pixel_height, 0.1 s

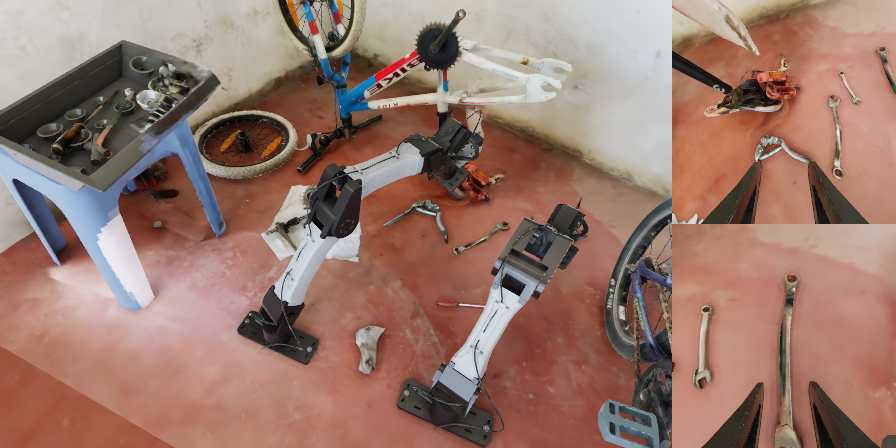R 599 938 783, 50 73 47, 68 0 -73, 45. L 313 776 914, 47 71 52, 60 18 -78, 45. Camera 983, 0 72 69, 100 1 0

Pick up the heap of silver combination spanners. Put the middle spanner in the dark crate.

R556252045500500500501 L462193154492502500501
